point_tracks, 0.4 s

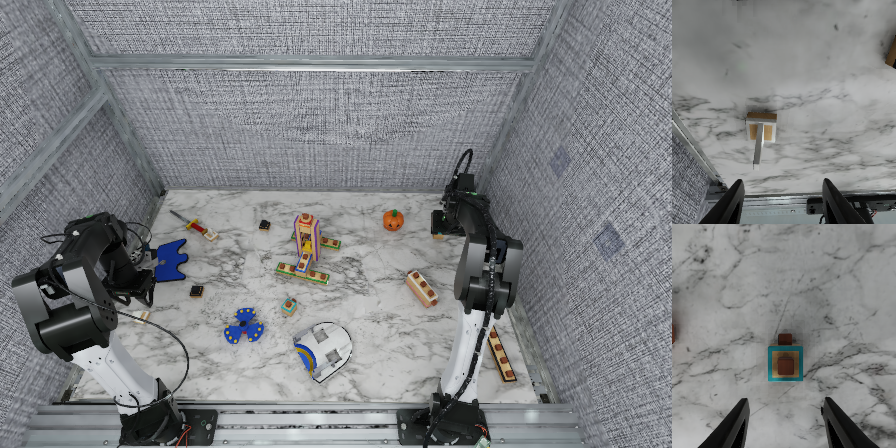R 332 17 1033, 5 26 96, 99 8 -7, 53. L -505 199 852, 0 79 62, 100 5 -6, 56. Camera 869, 1 -64 -77
0: (454.6, 218.6, 0.917)
1: (431.1, 228.4, 1.035)
2: (455.2, 230.2, 1.030)
10: (120.0, 268.7, 0.778)
11: (152.9, 302.6, 0.850)
12: (124.4, 300.7, 0.854)

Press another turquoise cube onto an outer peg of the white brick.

0: (455.0, 218.6, 0.919)
1: (431.3, 228.0, 1.037)
2: (455.5, 230.0, 1.032)
10: (117.2, 271.1, 0.788)
11: (148.5, 304.8, 0.860)
12: (120.8, 301.1, 0.866)
